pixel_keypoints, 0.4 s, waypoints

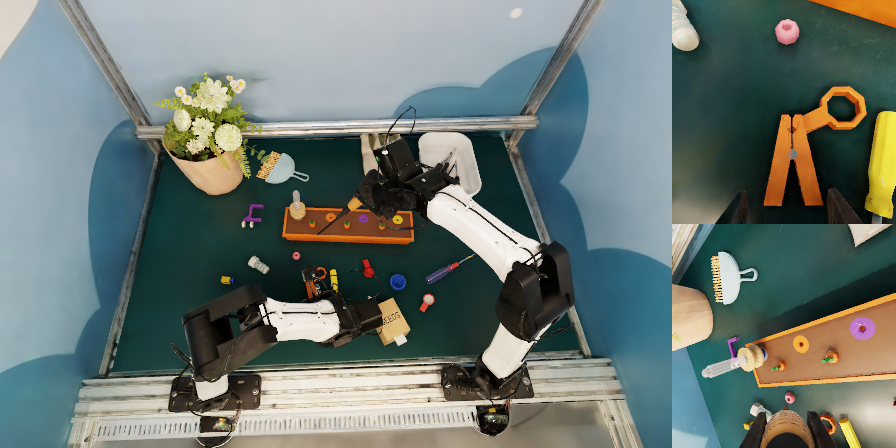R 62 -63 885, -45 2 89, 72 59 35, 26. L -53 191 933, -29 -18 94, 92 -32 23, 46. Camera 935, 1 -49 -87

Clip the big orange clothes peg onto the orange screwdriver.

R555454500523457505528465495 L491640518492602516466618517
